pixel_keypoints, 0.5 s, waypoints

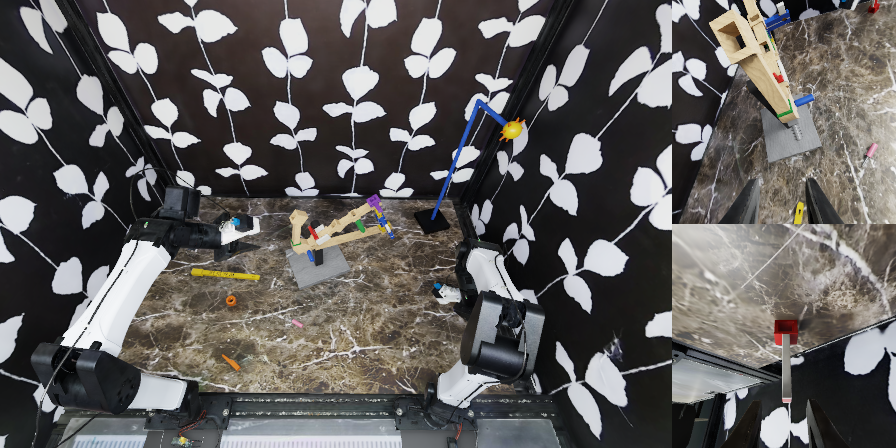R 382 262 812, 36 81 46, 67 -57 48, 33. L -204 40 755, 73 11 68, 16 93 -32, 33. Camera 892, 1 -64 -77

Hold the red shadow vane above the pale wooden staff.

R636612527639667527648642531 L370517500419541498418506501
